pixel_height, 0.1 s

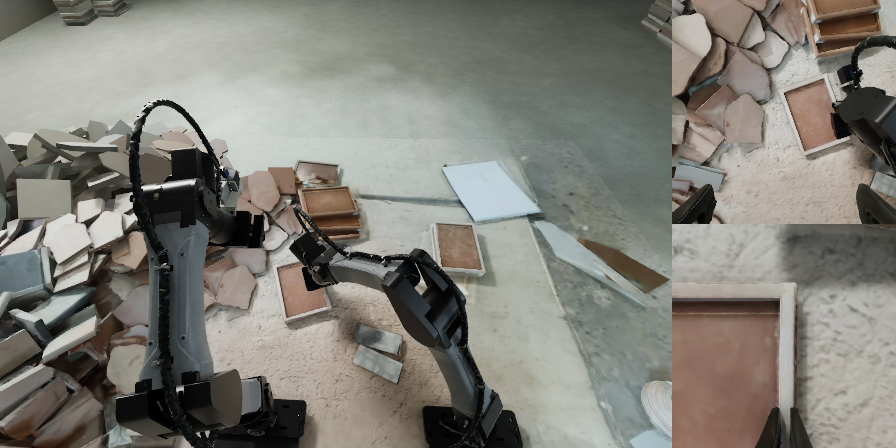R -58 799 457, -11 91 41, 96 -1 29, 9. L -208 506 387, 5 89 46, 100 -3 -5, 93. Camera 824, -1 77 64, 100 2 0

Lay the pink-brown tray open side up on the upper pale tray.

R320272056501500502491
